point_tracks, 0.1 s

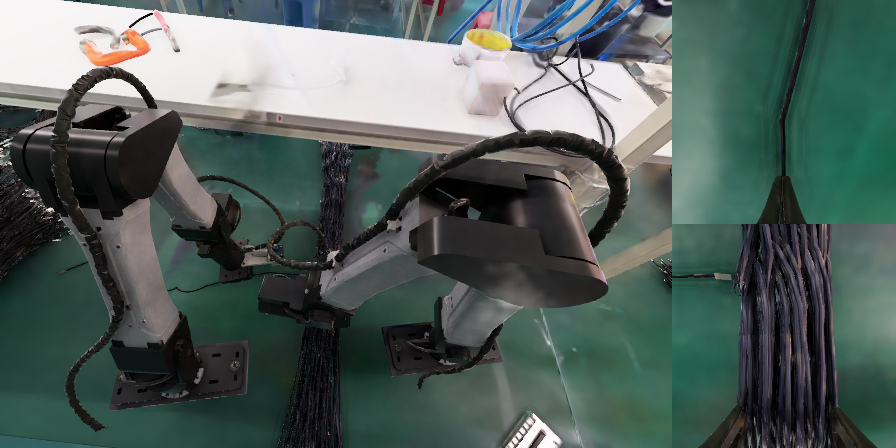R -25 183 615, -4 31 95, 100 9 1, 57. L -219 125 725, 16 52 84, 15 83 -54, 2. Camera 714, 6 -54 -84
0: (324.4, 307.0, 0.502)
1: (306.5, 307.5, 0.615)
2: (342.2, 310.7, 0.616)
10: (226.8, 253.1, 0.624)
11: (249.7, 277.5, 0.719)
12: (249.8, 269.5, 0.730)

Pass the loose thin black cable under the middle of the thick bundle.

0: (324.1, 307.0, 0.502)
1: (315.1, 308.4, 0.615)
2: (332.4, 309.9, 0.616)
10: (226.9, 253.0, 0.624)
11: (249.8, 277.1, 0.719)
12: (249.8, 269.8, 0.730)
